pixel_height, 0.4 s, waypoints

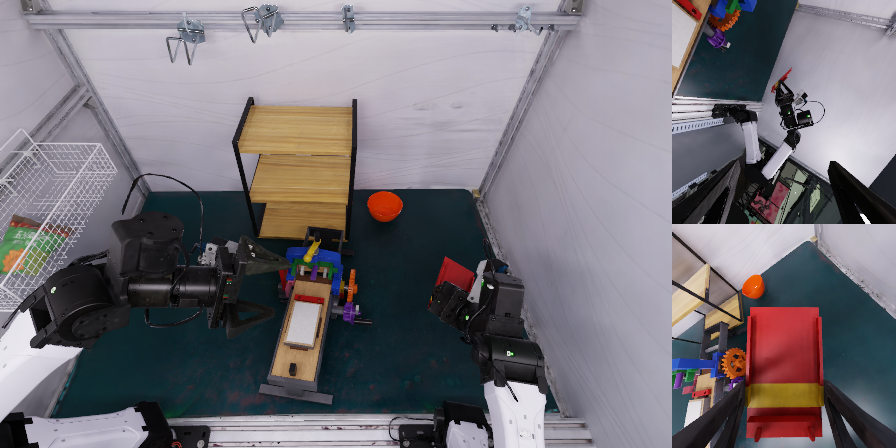R 244 658 364, -5 66 75, 86 41 -30, 79. L -95 472 280, 88 43 23, 32 -87 38, 91. Camera 873, 0 75 66, 100 0 0

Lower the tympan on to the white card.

R425302276547439487460 L284283406501502493501
